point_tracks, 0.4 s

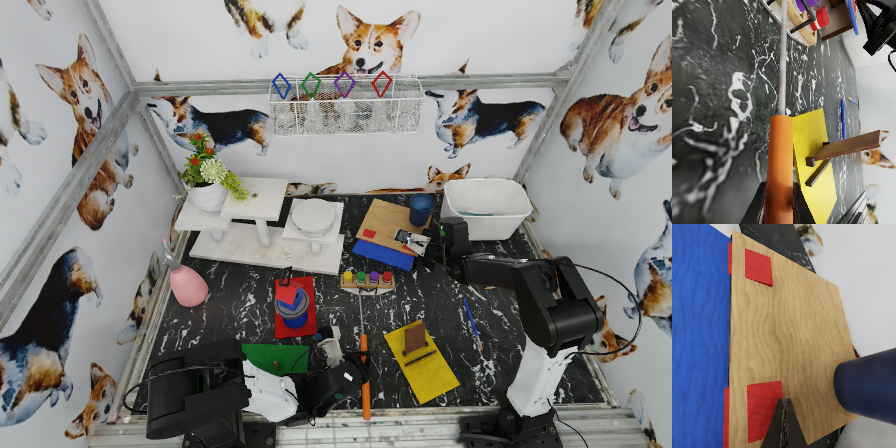R 222 55 1001, -42 -17 89, 39 -92 1, 0. L 68 320 828, 57 -17 81, 62 -55 -55, 16. Camera 884, -1 -65 -76
0: (440.5, 252.9, 0.894)
1: (410.9, 246.0, 1.001)
2: (413.5, 239.6, 1.001)
10: (336.0, 384.1, 0.732)
11: (369.2, 354.3, 0.818)
12: (359.3, 359.3, 0.838)

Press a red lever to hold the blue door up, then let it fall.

0: (439.5, 259.1, 0.852)
1: (409.0, 252.0, 0.960)
2: (411.8, 245.4, 0.960)
10: (343.4, 384.4, 0.732)
11: (373.8, 356.1, 0.823)
12: (368.1, 358.9, 0.834)
